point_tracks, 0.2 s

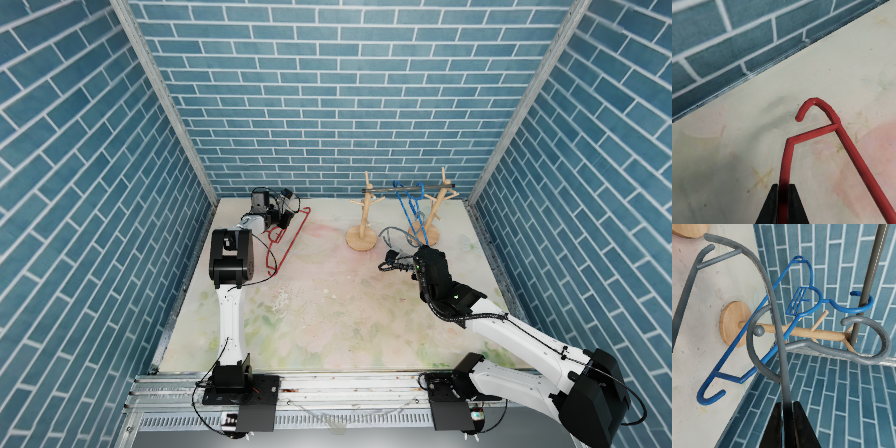R 263 75 798, 19 -49 85, 11 -85 -52, 6. L -184 -38 1113, 48 -12 87, 80 47 -37, 7. Camera 892, 2 -64 -77
0: (429.2, 275.8, 0.696)
1: (423.8, 252.8, 0.805)
2: (426.3, 245.6, 0.791)
10: (271.3, 217.5, 1.008)
11: (293.7, 216.3, 1.108)
12: (288.8, 213.2, 1.118)

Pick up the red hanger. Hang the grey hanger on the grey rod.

0: (420.3, 268.7, 0.716)
1: (423.3, 239.7, 0.805)
2: (425.6, 235.2, 0.791)
10: (271.3, 217.2, 1.008)
11: (293.1, 215.6, 1.108)
12: (289.5, 213.3, 1.116)
